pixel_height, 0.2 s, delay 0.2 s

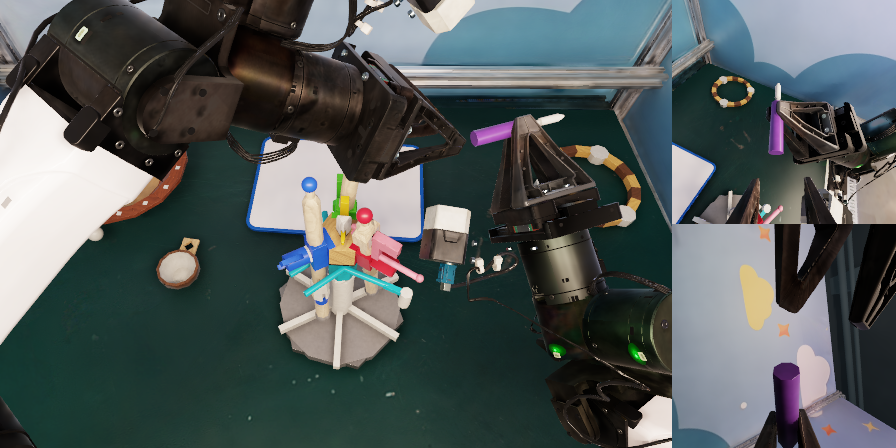R 167 317 300, -27 -50 82, 14 -87 -48, 12. L 85 293 280, 87 46 17, 32 -26 -91, 34. Camera 703, 1 84 54, 100 -1 0

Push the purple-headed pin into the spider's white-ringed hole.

R523135386500500500488 L438128411501499499499
